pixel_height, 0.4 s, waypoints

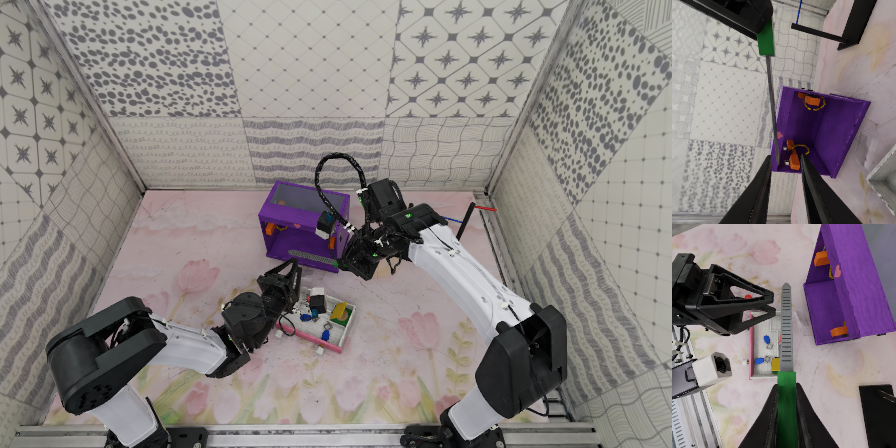R 23 661 429, -50 84 21, 42 2 91, 17. L -90 707 445, 41 5 91, 17 98 -13, 31. Camera 884, 0 78 63, 100 -1 0

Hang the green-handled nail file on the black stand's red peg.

R345263223500499499483 L299259187505500496499
